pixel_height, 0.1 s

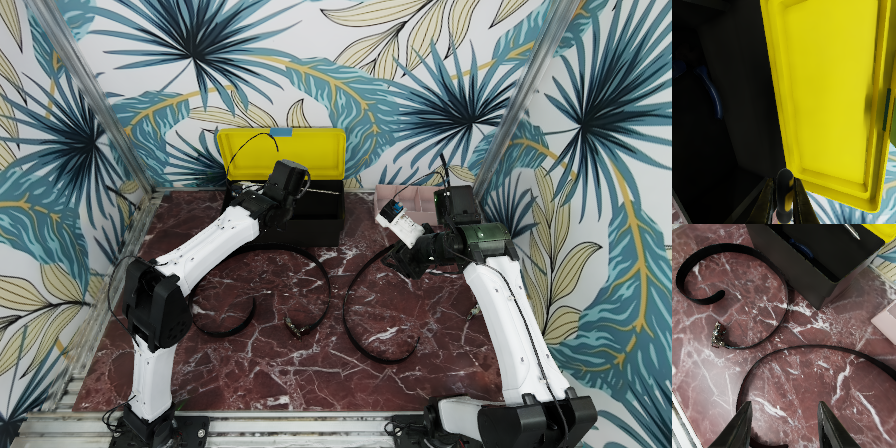R 132 609 400, -51 76 40, 63 2 78, 45. L -129 646 627, -11 52 85, 12 -84 53, 13. Camera 894, 2 79 62, 100 -2 0

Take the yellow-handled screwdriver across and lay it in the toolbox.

R393254284500500500501 L279190225494489507487
